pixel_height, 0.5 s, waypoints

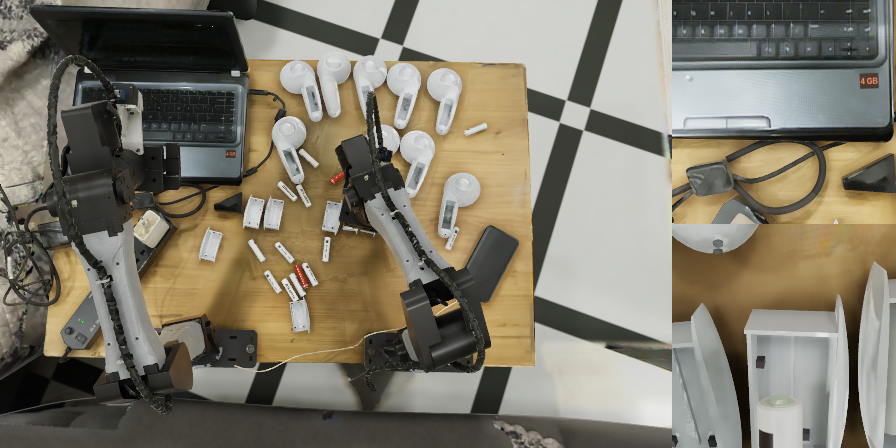R 57 1206 255, 0 100 1, 97 0 -23, 10. L -292 957 300, -1 88 48, 100 2 -3, 93. Camera 1263, 0 98 20, 100 0 0

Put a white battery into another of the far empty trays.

R368221050498500500495 L143156306
